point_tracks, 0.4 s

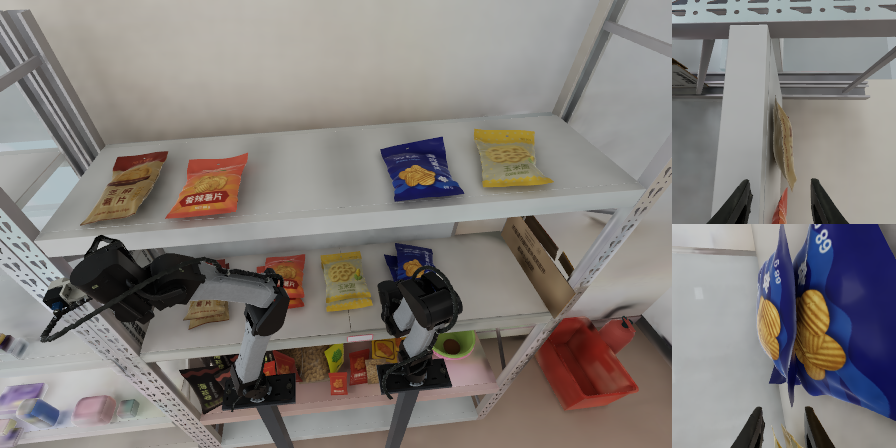R 230 218 1215, 34 -34 87, -10 91 40, 31. L -459 49 691, -64 -49 60, -7 -74 -67, 45. Camera 1068, -3 -72 -69
0: (394.7, 304.5, 1.110)
1: (402.6, 279.8, 1.205)
2: (400.1, 291.9, 1.225)
10: (122.9, 283.7, 0.620)
11: (98.0, 236.8, 0.670)
12: (114.7, 259.1, 0.713)

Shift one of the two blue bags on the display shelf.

0: (395.3, 302.7, 1.118)
1: (403.0, 278.2, 1.213)
2: (400.5, 290.1, 1.233)
10: (123.1, 283.6, 0.620)
11: (98.2, 236.7, 0.670)
12: (114.9, 259.1, 0.713)
